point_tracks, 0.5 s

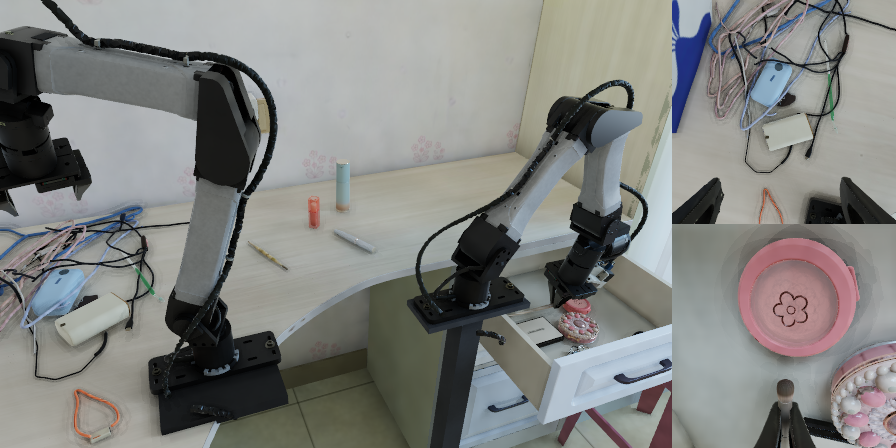R 505 180 1163, -10 75 65, 32 64 -69, 8. L -424 -34 740, -26 55 79, 83 -29 47, 81. Camera 605, 0 -86 -50
0: (577.6, 266.2, 1.084)
1: (552.5, 298.1, 1.172)
2: (560.0, 307.2, 1.153)
10: (27.3, 145.4, 0.645)
11: (82.8, 191.8, 0.764)
12: (6.3, 210.2, 0.716)

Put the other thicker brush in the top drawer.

0: (578.2, 271.9, 1.096)
1: (553.2, 301.9, 1.186)
2: (559.0, 309.3, 1.172)
10: (27.3, 145.4, 0.645)
11: (83.2, 191.7, 0.764)
12: (5.9, 210.3, 0.716)
